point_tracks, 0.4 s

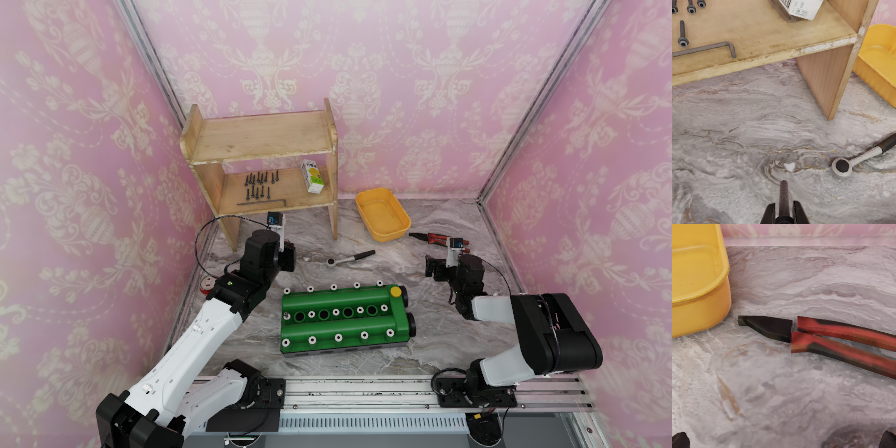R 356 114 934, -3 -42 91, 100 -1 3, 95. L -141 53 756, 12 -35 93, 99 11 -9, 9. Camera 885, 0 -63 -77
0: (457.0, 279.2, 0.825)
1: (424.8, 258.1, 0.933)
2: (458.6, 257.7, 0.936)
10: (269.1, 265.0, 0.645)
11: (289.6, 243.9, 0.755)
12: (279.1, 242.7, 0.758)

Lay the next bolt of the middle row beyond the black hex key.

0: (457.0, 279.2, 0.825)
1: (424.8, 258.1, 0.932)
2: (458.5, 257.6, 0.936)
10: (269.0, 228.5, 0.718)
11: (275.5, 199.5, 0.806)
12: (268.6, 200.1, 0.805)
